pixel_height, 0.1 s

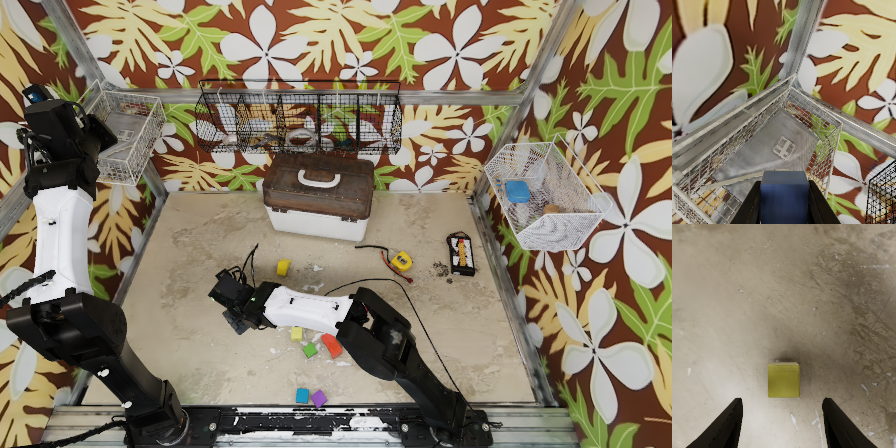R -237 826 363, -36 86 36, 72 1 69, 58. L -539 441 619, -41 23 88, 85 -25 46, 28. Camera 898, 0 78 62, 100 0 0

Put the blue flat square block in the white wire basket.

R247314049498499496501 L086113466515491494472
